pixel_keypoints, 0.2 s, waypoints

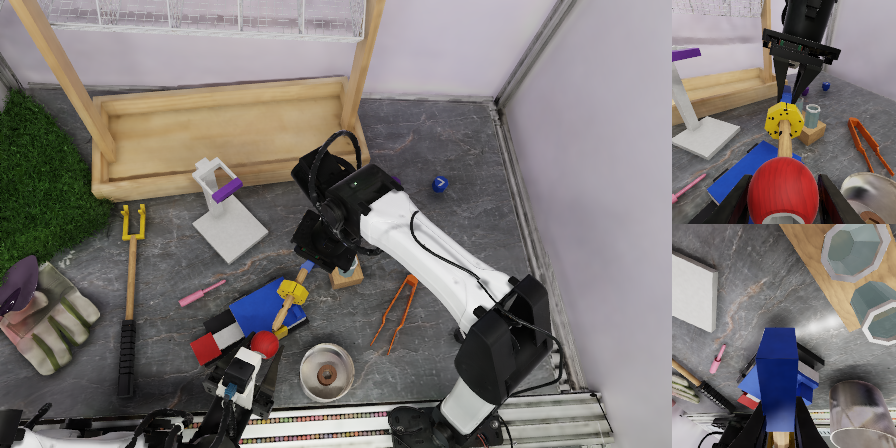R -44 63 778, -37 44 82, 86 50 11, 18. L -112 192 693, 37 -75 55, 91 40 -8, 43. Camera 865, 11 -43 -90

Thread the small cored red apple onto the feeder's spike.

R500508501469548502479557499 L389798500444695501412672500
